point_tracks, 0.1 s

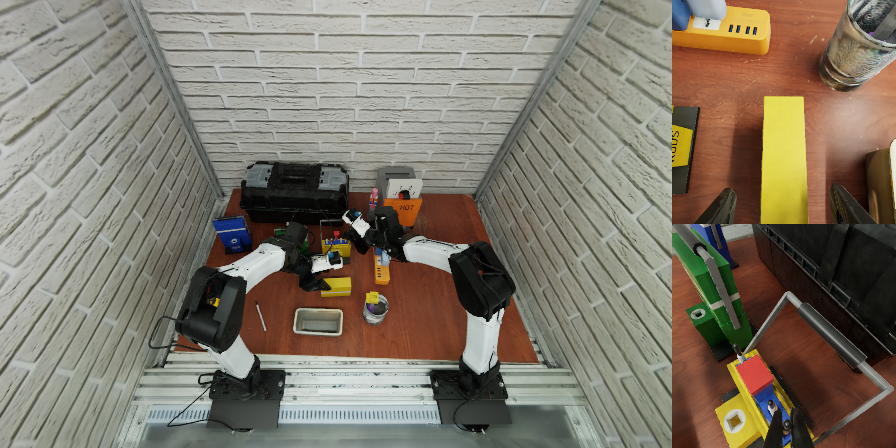R 40 40 942, -74 -4 67, 52 -67 53, 5. L -30 175 864, 65 46 60, 5 76 -64, 59. Camera 885, 1 -62 -78
0: (376.5, 238.1, 0.861)
1: (345.7, 237.9, 0.935)
2: (349.2, 232.9, 0.948)
10: (299.2, 264.8, 0.792)
11: (327.0, 290.1, 0.839)
12: (326.2, 268.0, 0.890)

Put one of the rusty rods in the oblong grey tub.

0: (378.1, 231.1, 0.831)
1: (346.4, 231.0, 0.906)
2: (349.4, 226.9, 0.916)
10: (299.2, 264.8, 0.792)
11: (327.0, 290.4, 0.838)
12: (326.2, 267.9, 0.890)
